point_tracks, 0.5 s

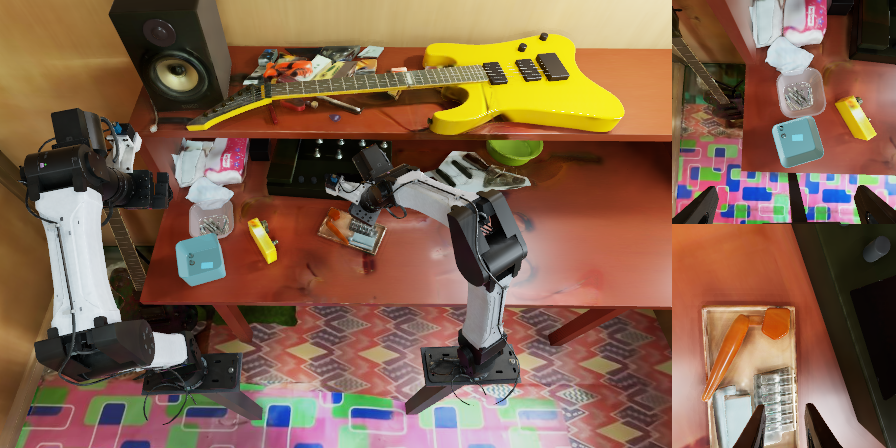R 54 -35 1045, -31 21 93, 42 -84 33, 29. L -370 -55 782, -1 6 100, 100 -2 1, 95. Camera 958, 0 -51 -86
0: (375.6, 197.8, 0.934)
1: (353.3, 218.4, 1.037)
2: (360.9, 202.6, 1.053)
10: (109.6, 185.7, 0.662)
11: (173.6, 194.9, 0.783)
12: (113.9, 195.9, 0.782)

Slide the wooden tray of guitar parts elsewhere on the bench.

0: (373.2, 196.1, 0.936)
1: (349.9, 216.7, 1.038)
2: (357.1, 201.1, 1.054)
